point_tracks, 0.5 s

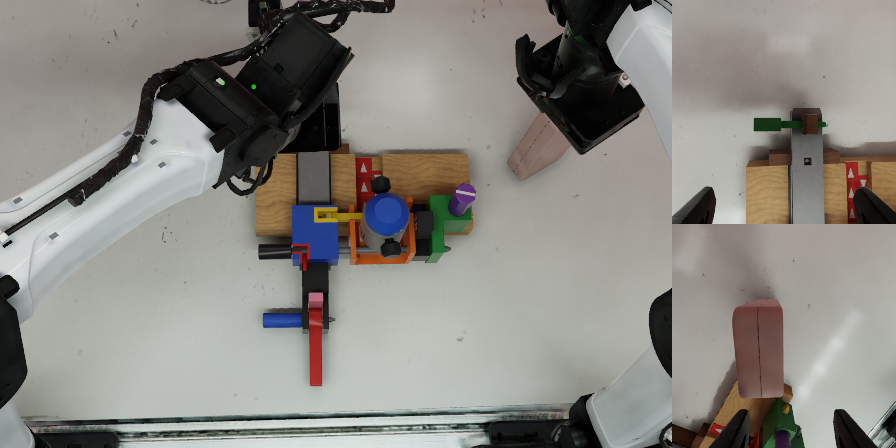R 236 -103 746, 14 29 95, 54 78 -32, 54. L -58 -119 796, 5 -20 98, 100 -4 -6, 84. Camera 854, 4 -31 -95
0: (588.7, 64.9, 0.633)
1: (544.4, 97.0, 0.758)
2: (590.6, 150.4, 0.735)
10: (267.2, 122.1, 0.679)
11: (330.2, 112.7, 0.793)
12: (235.5, 117.1, 0.799)

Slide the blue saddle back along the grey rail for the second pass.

0: (593.0, 49.3, 0.630)
1: (553.5, 68.9, 0.755)
2: (596.9, 124.1, 0.737)
10: (267.4, 122.5, 0.680)
11: (330.3, 113.3, 0.794)
12: (235.4, 117.6, 0.800)
